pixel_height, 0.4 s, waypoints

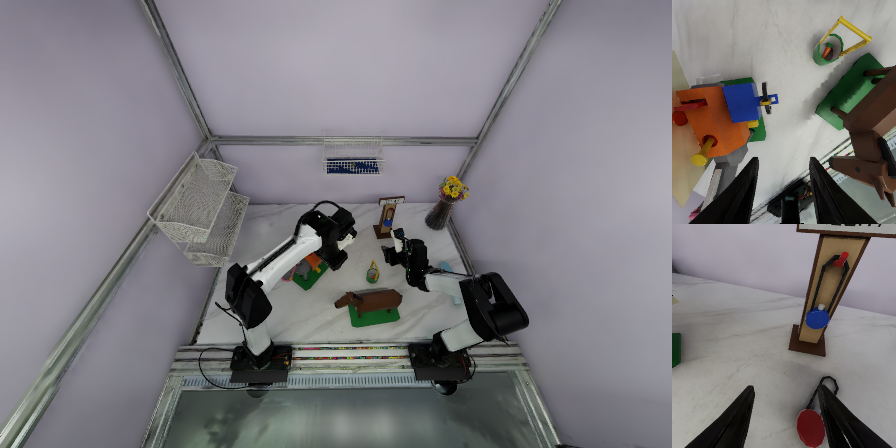R 243 784 524, -29 46 84, 94 -4 34, 62. L -4 689 392, 11 99 12, 70 1 -71, 52. Camera 892, 1 77 63, 100 -1 0

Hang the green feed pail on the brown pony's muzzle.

R391231093540522515501 L366267176523536462532
